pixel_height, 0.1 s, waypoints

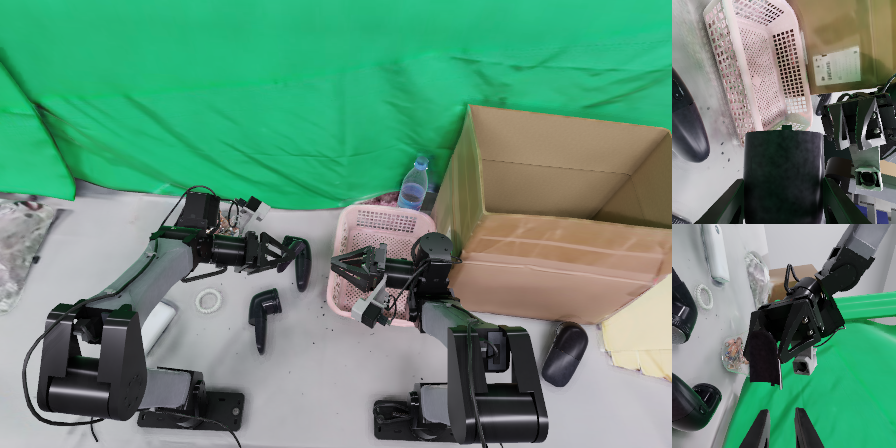R 19 682 353, -99 2 16, 0 -99 12, 19. L -88 708 381, 91 40 10, 41 -87 -26, 53. Camera 877, 2 84 55, 100 -2 0

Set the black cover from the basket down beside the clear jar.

R330269188462505500501 L266261144523494531495
